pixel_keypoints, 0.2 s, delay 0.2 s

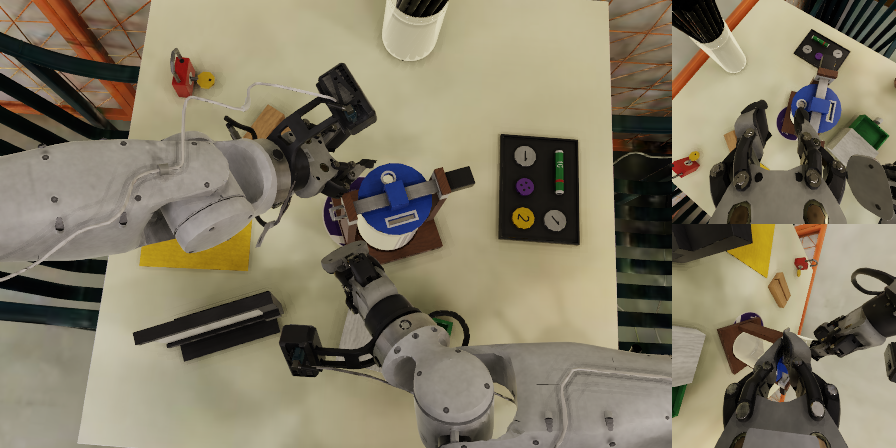R 4 37 744, -47 -56 68, -18 -69 -70, 0. L 24 -93 749, 66 -25 71, 52 83 -18, 34. Camera 915, 0 -23 -97

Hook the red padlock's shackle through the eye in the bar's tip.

R536578475492495481488478481 L429403545504385539481344537
